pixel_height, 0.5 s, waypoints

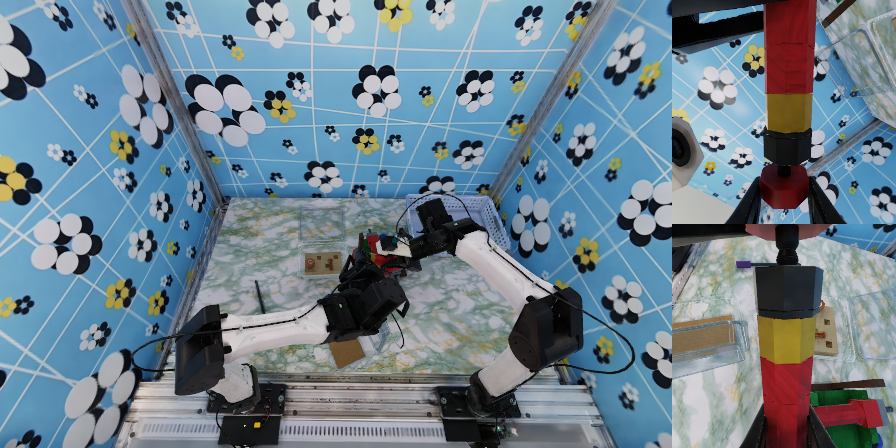R 135 685 431, -75 66 5, -11 -20 97, 26. L 50 608 399, -8 15 99, -64 76 -16, 29. Camera 896, 0 77 64, 100 0 0

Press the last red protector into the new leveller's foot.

R384261211500500500474 L362257271500499502471
